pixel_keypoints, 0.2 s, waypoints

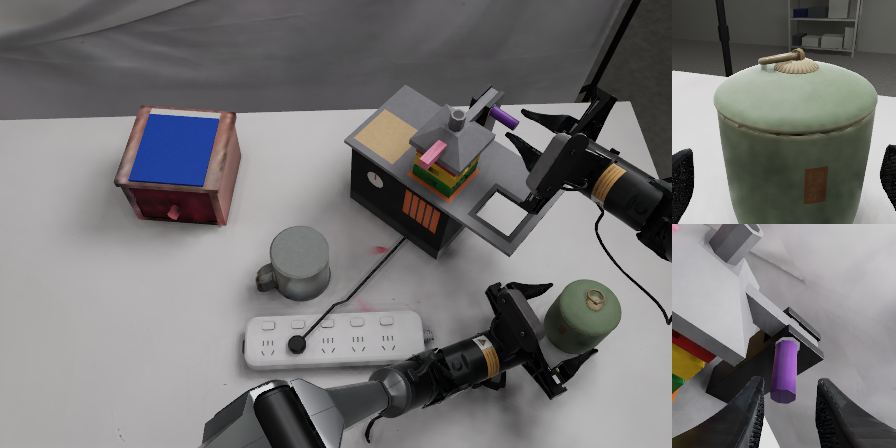R 238 -123 777, -54 -56 62, 46 -82 -34, 29. L 316 137 847, 91 -27 32, 40 79 -46, 100. Camera 847, 0 -51 -86

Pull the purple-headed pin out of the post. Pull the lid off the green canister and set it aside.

R751422507668373507688329509 L669684507765698508715587507
